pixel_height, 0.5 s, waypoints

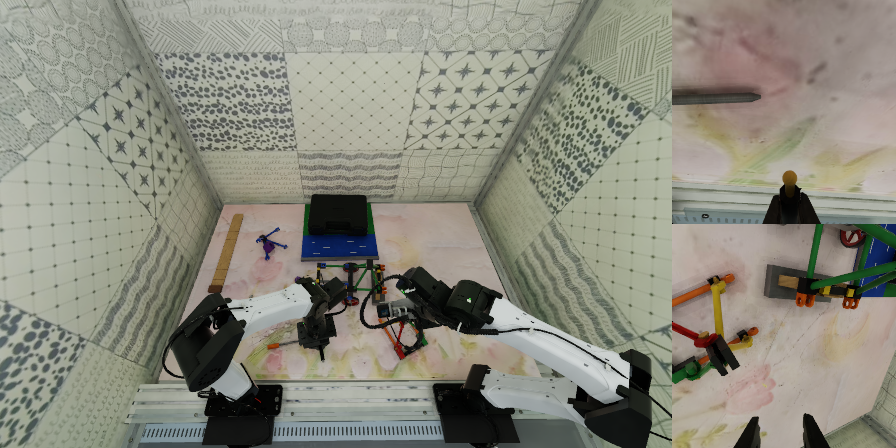R 199 685 297, -8 88 48, -13 -48 87, 25. L -53 822 225, 8 97 -24, 97 -3 23, 10. Camera 877, -1 77 64, 100 1 0

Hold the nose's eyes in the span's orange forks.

R412302192500500500499 L325351032498528503490
